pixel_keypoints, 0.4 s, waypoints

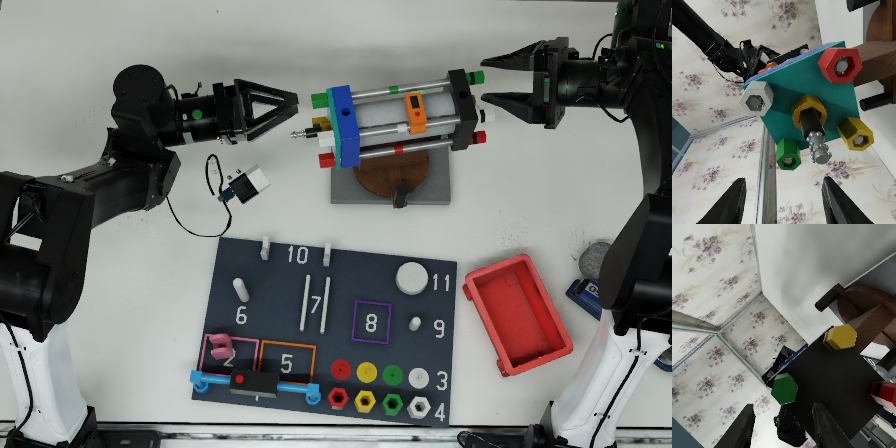R 203 -187 915, -88 -13 45, 10 89 45, 39. L -62 -153 914, 99 -16 5, -5 2 100, 51. Camera 990, 1 -34 -94

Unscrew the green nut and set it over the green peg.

R736289512643247511644317514 L378340507469329511469311507
